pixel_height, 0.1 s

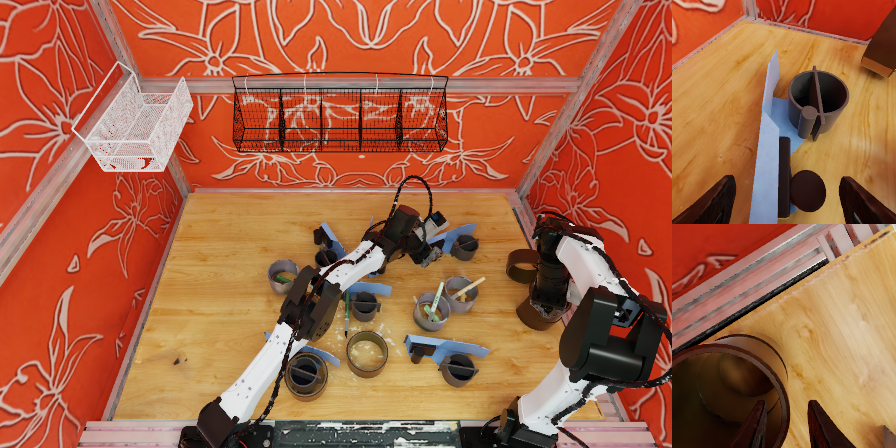R 509 790 391, 29 94 -18, -50 -1 -86, 31. L 280 833 617, 78 51 36, 41 1 -91, 75. Camera 894, 0 77 64, 100 0 0

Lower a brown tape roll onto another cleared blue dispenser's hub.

R549310099502499499499 L433245051498498502501
